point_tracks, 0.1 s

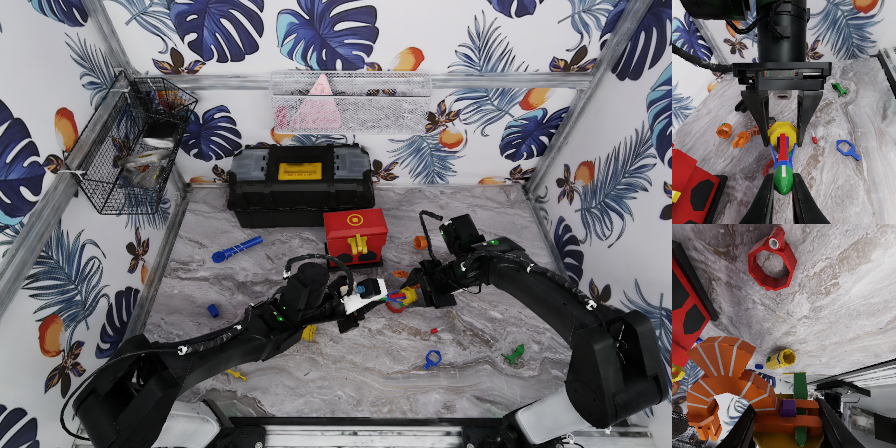R 164 161 835, -61 45 65, 24 89 -39, 41. L 86 156 775, 89 -4 46, 24 89 -39, 15. Camera 900, 0 -63 -78
0: (452.7, 276.8, 0.757)
1: (404.9, 283.2, 0.847)
2: (413.4, 309.3, 0.823)
10: (325.4, 307.2, 0.721)
11: (379.9, 307.2, 0.769)
12: (375.2, 291.0, 0.782)

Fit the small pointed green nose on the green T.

0: (452.4, 276.9, 0.757)
1: (407.3, 292.0, 0.839)
2: (410.2, 300.6, 0.831)
10: (325.4, 307.2, 0.721)
11: (380.6, 309.6, 0.767)
12: (374.5, 288.7, 0.784)
